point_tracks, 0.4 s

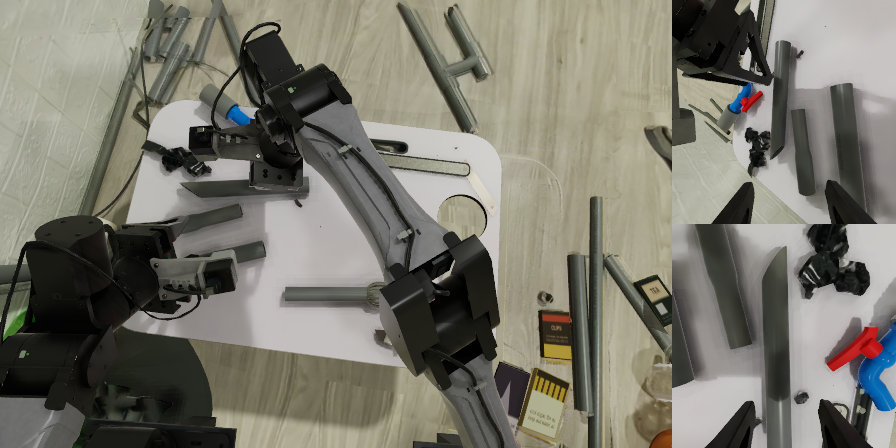R -109 -81 732, -40 22 89, -2 -97 23, 48. L -196 23 645, 31 -41 86, 10 91 40, 54. Camera 759, 0 -25 -97
0: (287.4, 138.6, 0.625)
1: (262.0, 190.9, 0.724)
2: (262.4, 147.4, 0.740)
10: (122.4, 290.0, 0.542)
11: (191.5, 266.5, 0.660)
12: (178.8, 215.5, 0.630)

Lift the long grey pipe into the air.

0: (283.6, 142.0, 0.624)
1: (257.2, 197.0, 0.720)
2: (257.1, 152.9, 0.738)
10: (122.0, 285.1, 0.541)
11: (192.9, 259.7, 0.657)
12: (179.3, 208.5, 0.625)
